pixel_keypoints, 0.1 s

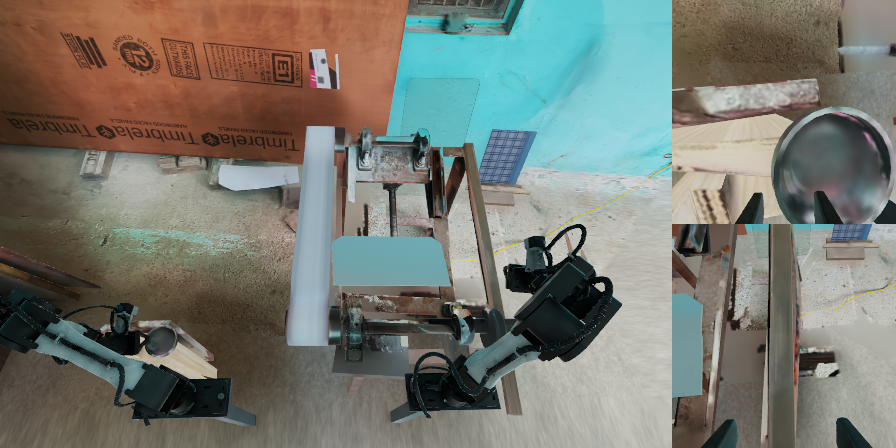R 497 128 1018, 2 -18 98, 100 7 -1, 56. L -604 356 1149, 20 13 97, 98 -6 -20, 30. Camera 1804, 2 -51 -86

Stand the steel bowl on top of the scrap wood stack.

R702592500664568500694571500 L262674442305664447287664449
